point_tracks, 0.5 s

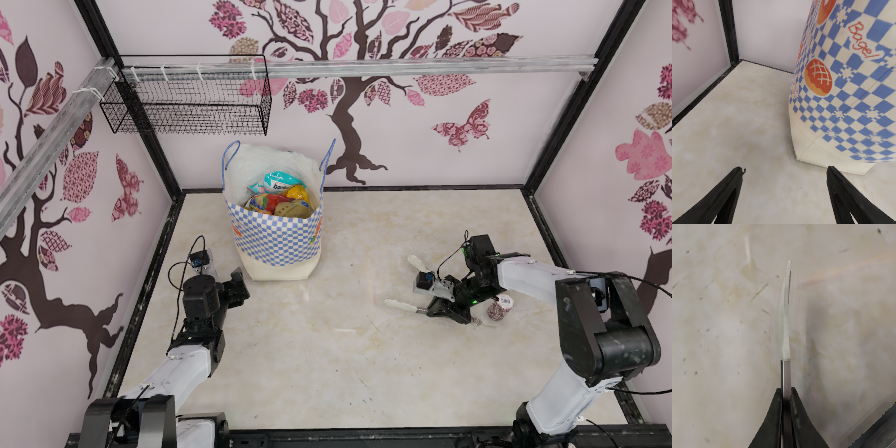R 231 213 910, -57 51 65, 16 -70 70, 8. L -264 123 880, -9 -44 89, 96 -26 -3, 75. Camera 881, -1 -64 -77
0: (471.1, 292.3, 0.832)
1: (431.6, 316.9, 0.900)
2: (431.5, 306.8, 0.920)
10: (213.0, 309.3, 0.773)
11: (242.5, 271.1, 0.878)
12: (203.9, 281.6, 0.881)

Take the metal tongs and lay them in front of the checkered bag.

0: (480.7, 290.6, 0.787)
1: (427.2, 302.2, 0.847)
2: (429.0, 296.5, 0.863)
10: (219.3, 317.8, 0.730)
11: (258.7, 284.1, 0.832)
12: (233.1, 297.7, 0.855)
